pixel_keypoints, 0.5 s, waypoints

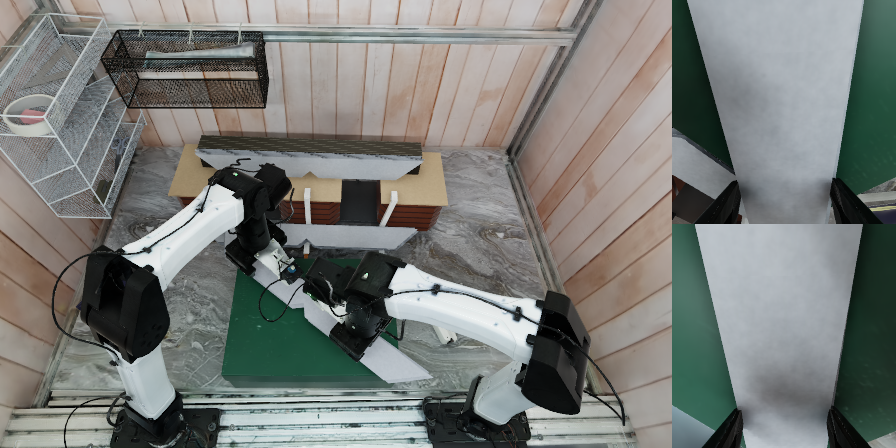R 43 218 773, -3 55 83, 64 -63 44, 59. L -159 82 862, -2 57 82, -65 62 -44, 59. Camera 898, 1 -56 -83

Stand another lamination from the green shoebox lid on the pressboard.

R528624476518676492540633478 L411501476413561489436526479
